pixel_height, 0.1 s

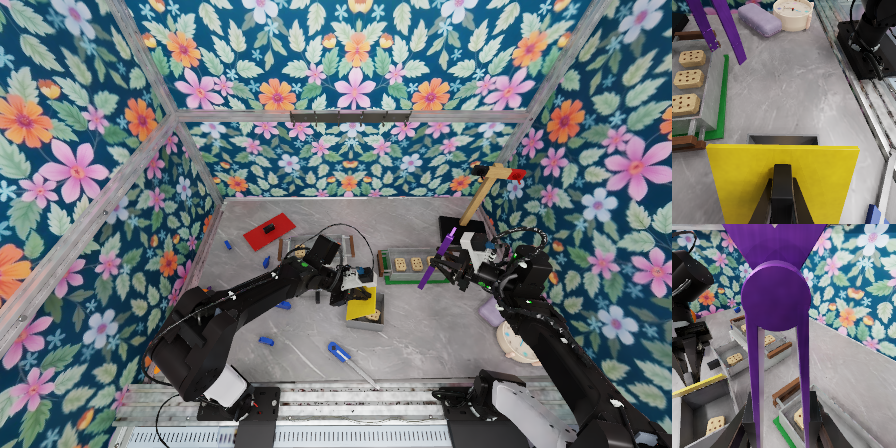R 269 550 343, -78 17 60, 61 0 79, 39. L 78 660 281, 81 57 -11, -13 0 -99, 12. Camera 804, 0 77 63, 100 0 0

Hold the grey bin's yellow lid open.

R441255259500495500499 L365300128500499523494
